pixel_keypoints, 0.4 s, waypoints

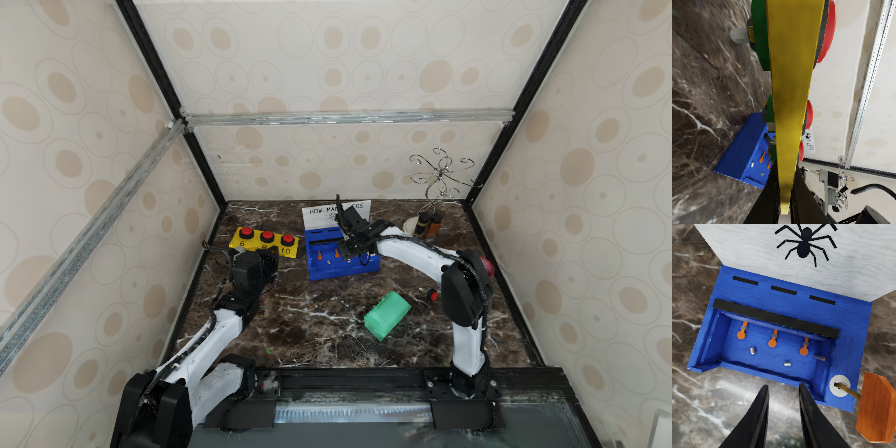R 44 84 899, -19 20 96, 91 -32 25, 29. L -193 83 825, 14 -50 86, 24 -82 -52, 8. Camera 883, -1 -65 -76

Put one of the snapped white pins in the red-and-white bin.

R519532508503544505518535508 L422580501439540504438546498
